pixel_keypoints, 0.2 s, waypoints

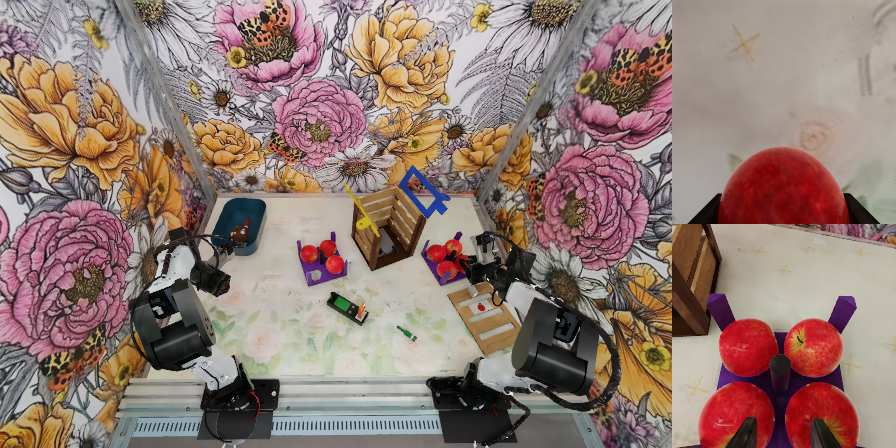R 423 118 923, -26 -25 93, 95 -23 21, 32. L -366 189 880, 8 48 87, 90 34 -27, 63. Camera 879, 1 -64 -77

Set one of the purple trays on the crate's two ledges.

R657576504623556505634551503 L367568501396596502377581499
